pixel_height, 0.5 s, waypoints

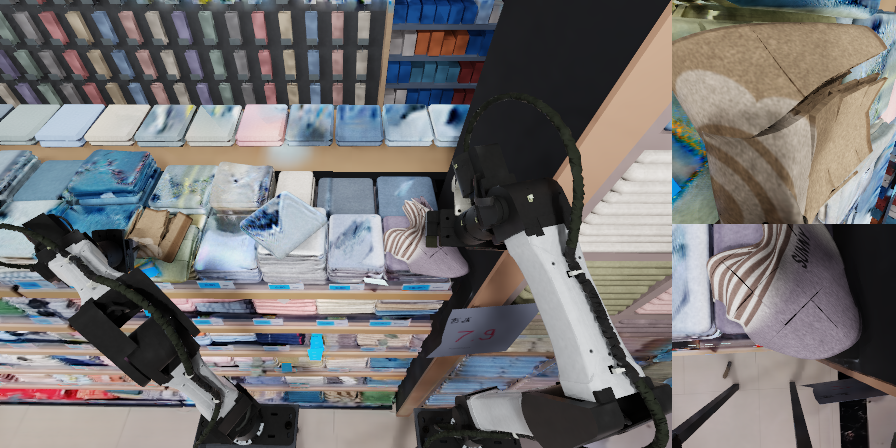R 226 521 398, 3 88 48, 100 -1 -5, 93. L -473 642 463, 1 69 73, -3 -73 69, 9. Camera 1072, 0 77 64, 100 0 0

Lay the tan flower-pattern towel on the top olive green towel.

R454236551 L139257409496502502492
